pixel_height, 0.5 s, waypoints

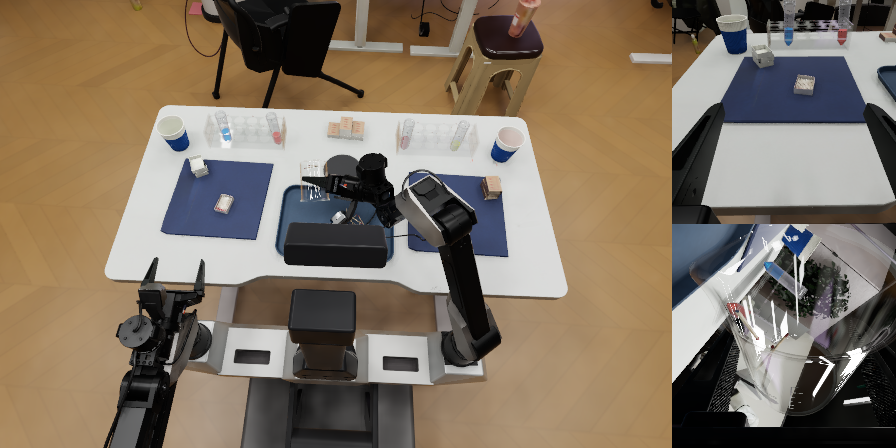R -55 819 558, -91 24 35, -38 -81 -44, 72. L -342 785 314, 4 -3 100, 100 3 -4, 94. Camera 909, 0 88 47, 100 -1 0

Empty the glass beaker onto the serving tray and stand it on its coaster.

R330176102523497494478 L179264123500500500500
